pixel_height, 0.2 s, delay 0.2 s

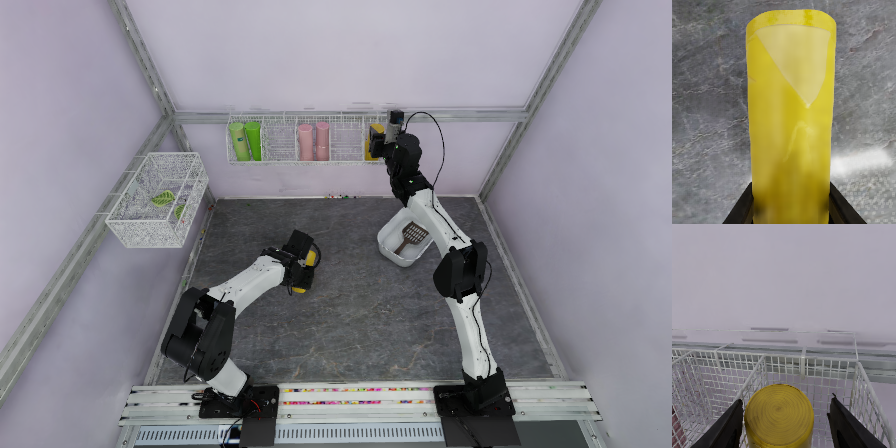R 138 504 786, -23 -12 97, 97 5 23, 54. L -109 818 440, 8 94 33, 98 -1 -20, 42. Camera 896, 0 78 63, 100 0 0

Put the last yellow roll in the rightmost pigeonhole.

R389134421502499500503 L308268125520511478458
